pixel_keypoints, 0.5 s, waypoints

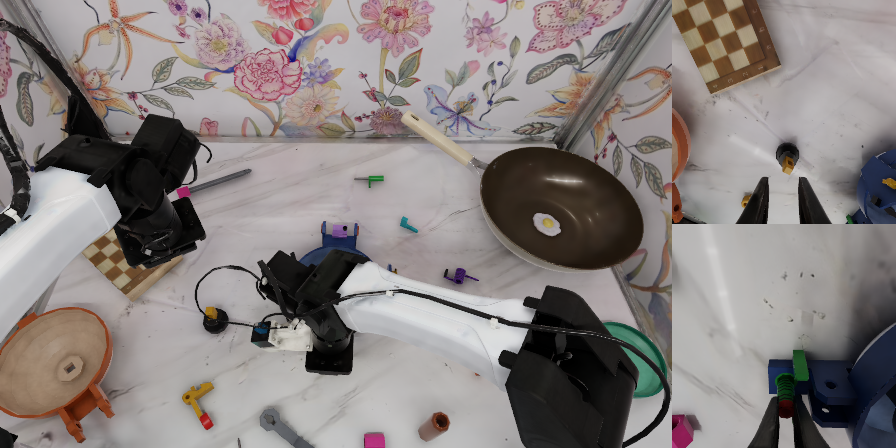R -9 213 647, -2 59 80, 6 -80 59, 12. L -247 41 609, -15 38 91, 86 -40 31, 22. Camera 696, 1 -58 -81

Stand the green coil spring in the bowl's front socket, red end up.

R494656510493706515493688504 L319495500352532499328548501
